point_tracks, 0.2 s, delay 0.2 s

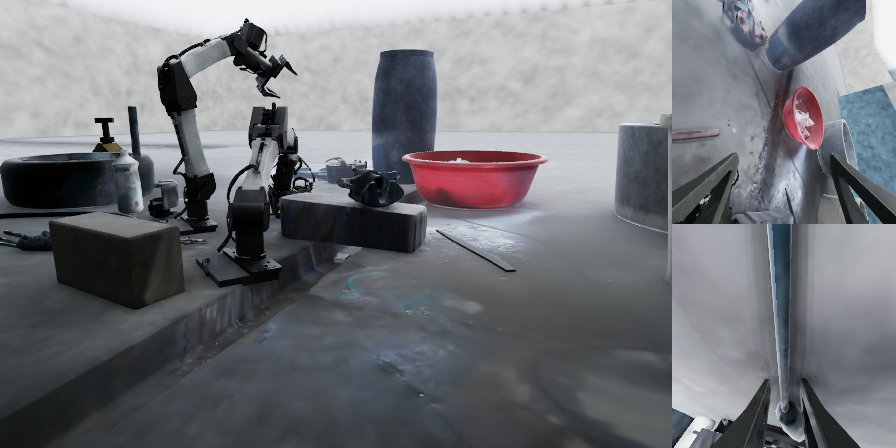R -197 -36 1514, -21 92 32, 43 39 -82, 30. L -174 -483 1568, 66 30 69, 64 -71 -30, 94. Camera 394, -1 -97 -23
0: (283.4, 178.9, 1.475)
1: (274.6, 210.4, 1.534)
2: (279.5, 215.9, 1.494)
10: (258.8, 65.5, 1.486)
11: (295.9, 70.9, 1.551)
12: (276.0, 97.4, 1.585)

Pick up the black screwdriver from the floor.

0: (282.9, 180.6, 1.479)
1: (275.7, 213.7, 1.526)
2: (277.6, 215.9, 1.510)
10: (258.9, 65.4, 1.486)
11: (295.9, 71.0, 1.551)
12: (276.0, 97.4, 1.585)
